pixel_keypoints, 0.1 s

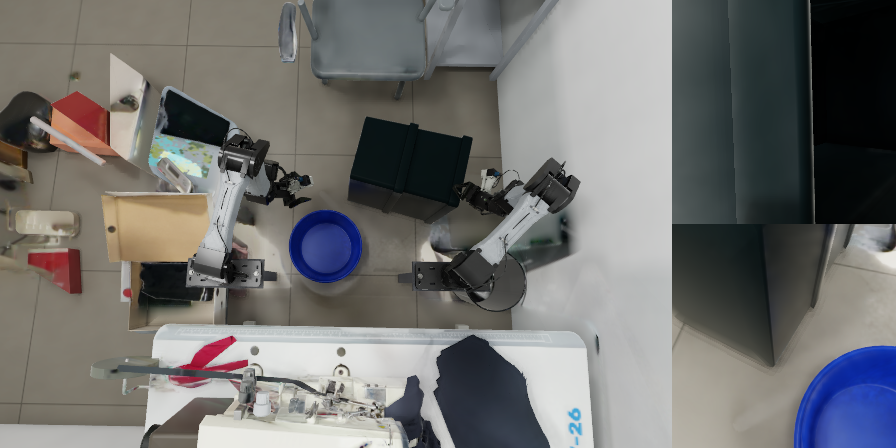R -112 -125 1307, 74 -6 67, 23 96 -17, 72. L 468 -120 1312, -47 -37 80, 75 32 58, 79. Camera 1705, 0 -16 -99

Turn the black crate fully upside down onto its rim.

R443450500468431501473469499 L648464505629456506613440499
